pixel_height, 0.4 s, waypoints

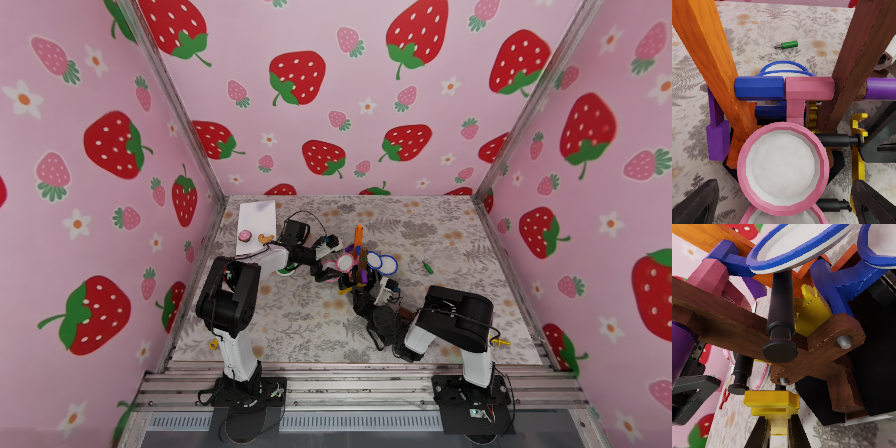R 63 827 393, -46 22 86, 53 84 7, 13. L 0 784 474, 87 49 9, 11 -1 -99, 92. Camera 886, -1 78 63, 100 1 0

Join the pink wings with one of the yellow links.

R357290059500500500487 L344263090500500498499
